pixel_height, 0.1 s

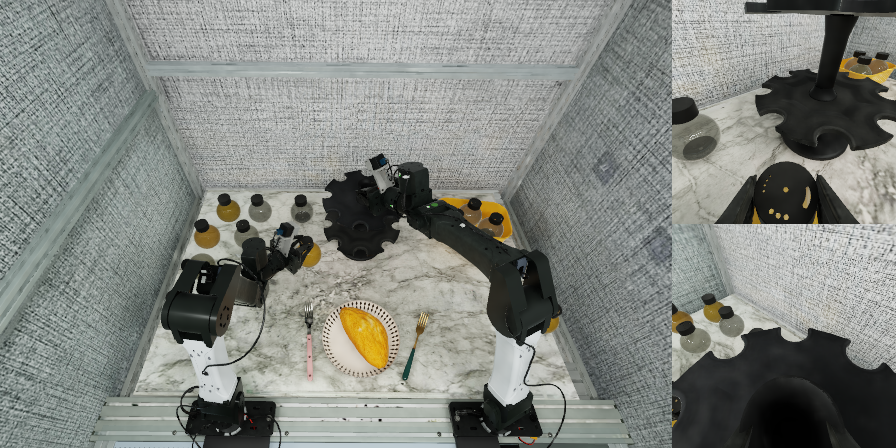R 84 636 643, -61 39 69, 75 1 66, 38. L -88 768 557, 67 19 72, 74 -4 -67, 41. Camera 888, 0 77 63, 100 0 0

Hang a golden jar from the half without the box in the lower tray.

R365190252500500500494 L313249123500510498495
